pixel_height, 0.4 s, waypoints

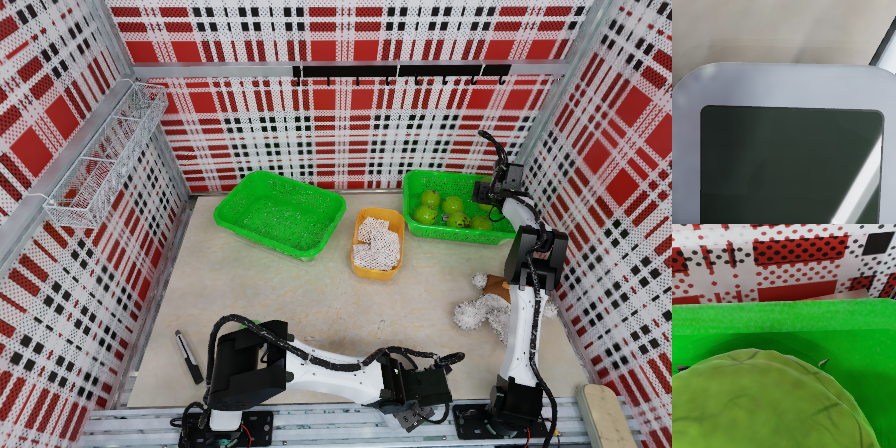R 516 808 836, 16 62 77, 98 0 -20, 78. L 167 843 209, 33 92 20, 49 2 -87, 71. Camera 883, 0 76 65, 100 0 0

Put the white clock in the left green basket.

R493201095477516516501 L400387104498498508459
